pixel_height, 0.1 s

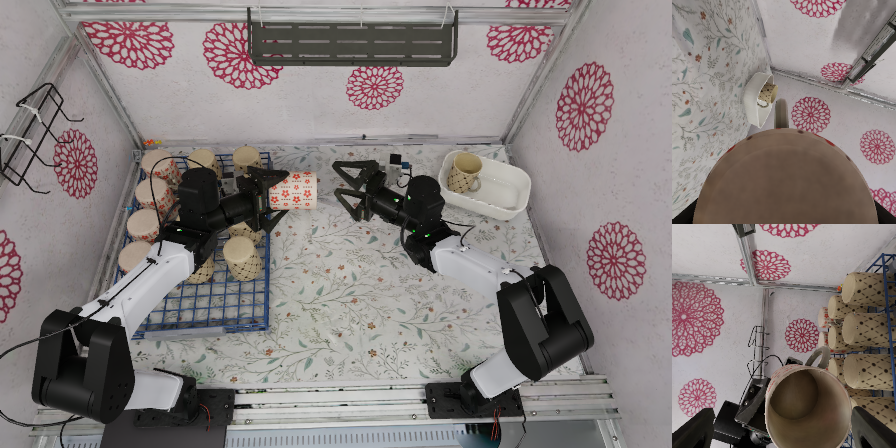R 14 637 497, -84 0 54, 4 100 6, 91. L -106 659 483, 77 27 58, 6 -93 35, 81. Camera 913, 1 85 52, 100 -1 0

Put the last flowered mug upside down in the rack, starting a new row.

R362187253499498483501 L263197272502500515459
